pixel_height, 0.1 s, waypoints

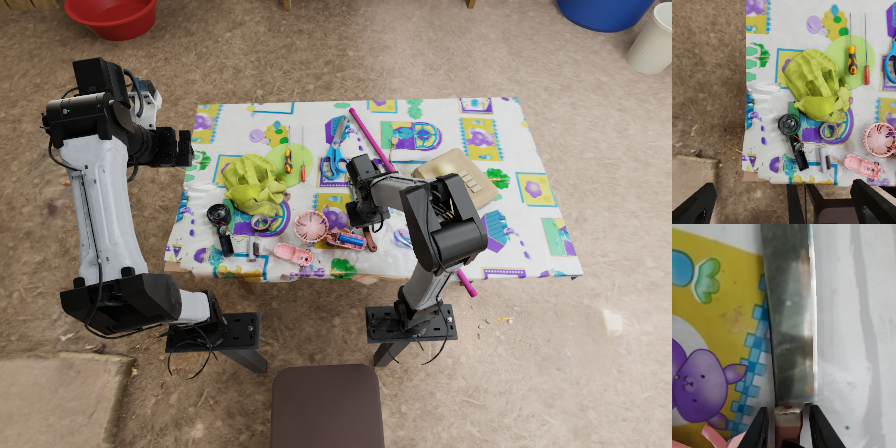R 85 874 478, -4 97 23, 97 -2 26, 30. L -326 573 453, -1 88 47, 100 -1 4, 95. Camera 885, 1 88 47, 100 -1 0

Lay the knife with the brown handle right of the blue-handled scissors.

R363220012500499502501 L166156312
